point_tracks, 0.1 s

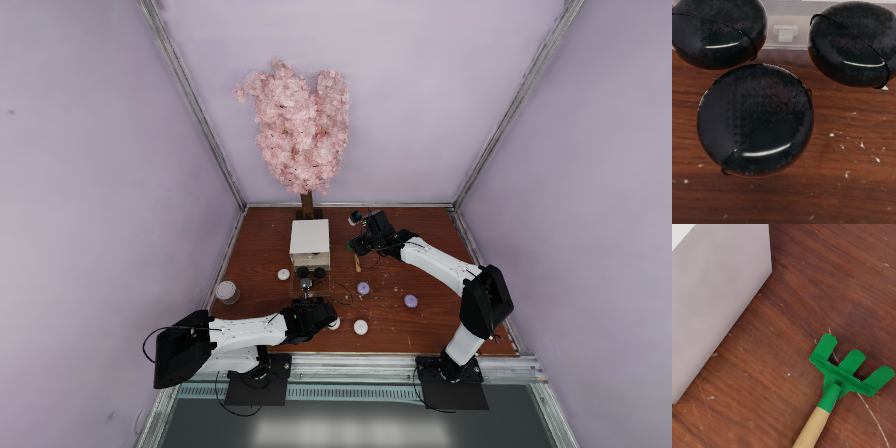R 83 66 858, -39 6 92, 81 -45 37, 54. L -95 271 822, -3 -20 98, 100 -6 2, 56. Camera 876, -1 -64 -77
0: (374.9, 241.7, 0.747)
1: (350.1, 246.0, 0.844)
2: (365.2, 236.8, 0.871)
10: (306.7, 317.9, 0.704)
11: (320.3, 297.2, 0.822)
12: (299.5, 298.7, 0.821)

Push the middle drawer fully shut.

0: (374.9, 241.7, 0.747)
1: (350.2, 246.0, 0.844)
2: (365.1, 236.9, 0.871)
10: (308.4, 308.3, 0.721)
11: (321.6, 285.5, 0.834)
12: (301.2, 286.8, 0.834)
